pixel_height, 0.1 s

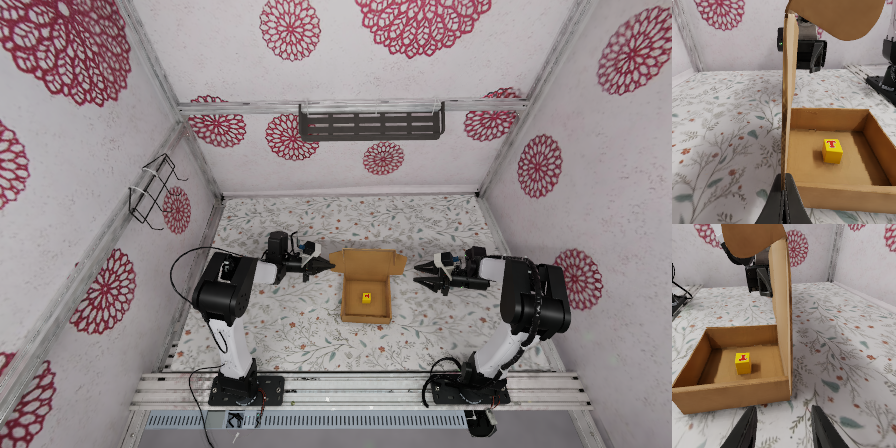R 240 779 428, -96 15 22, 22 -1 98, 39. L -33 782 463, 99 14 1, 1 4 -100, 2. Camera 891, -2 78 63, 100 2 0

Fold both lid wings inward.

R416273111500500500501 L331265110501500500522
